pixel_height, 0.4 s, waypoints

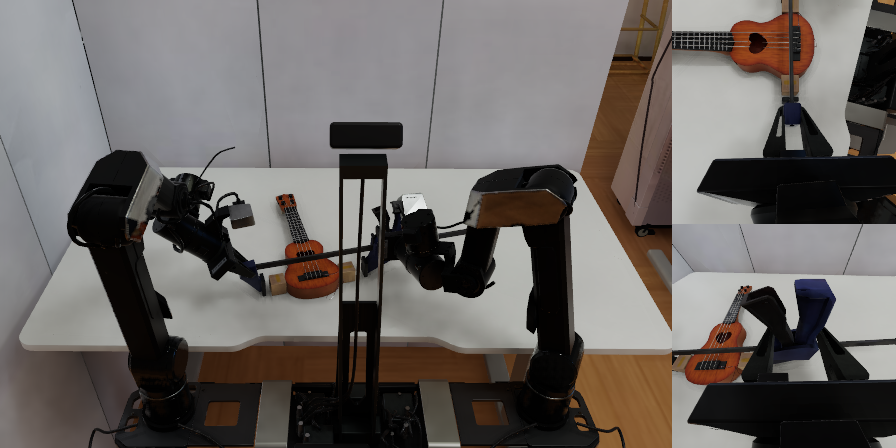R 111 716 932, -27 22 94, 96 4 27, 52. L -164 758 859, 65 74 18, 28 -1 -96, 22. Camera 822, 0 60 80, 100 0 0

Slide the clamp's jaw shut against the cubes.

R379240089496490498460 L254269065501502498478
